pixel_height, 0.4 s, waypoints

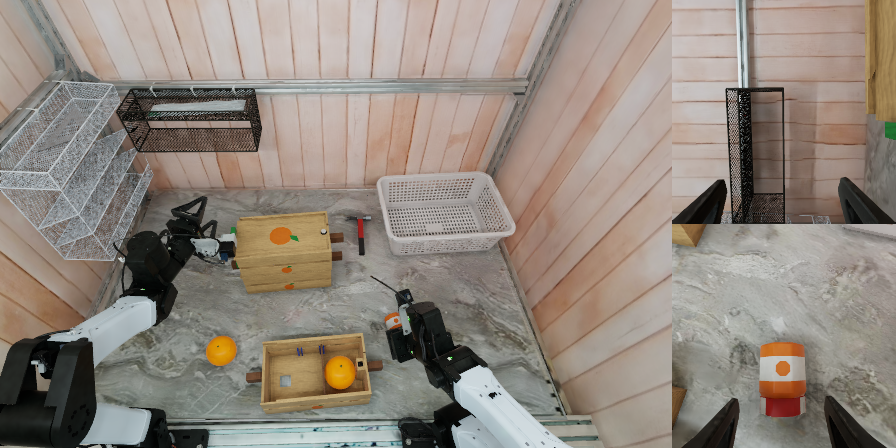R 160 827 348, -19 77 62, 95 -2 32, 63. L -299 631 550, 34 1 94, -1 100 0, 77. Camera 882, 0 77 63, 100 0 0

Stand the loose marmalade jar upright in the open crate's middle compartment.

R401324063510504506499 L208213251500500500501
